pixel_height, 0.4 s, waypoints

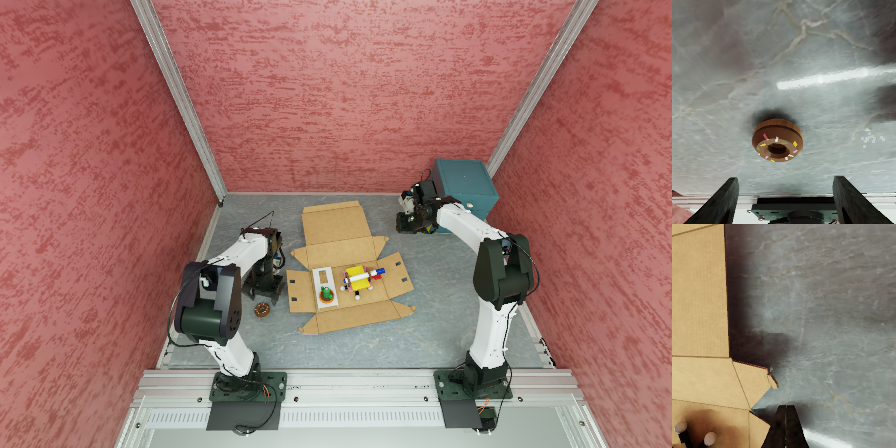R 238 757 605, -31 87 38, 95 26 19, 0. L -210 801 353, -11 96 -25, 98 6 -21, 68. Camera 869, 1 77 64, 100 -2 0

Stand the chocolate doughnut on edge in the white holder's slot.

R399229112500500500500 L263300057480503497501
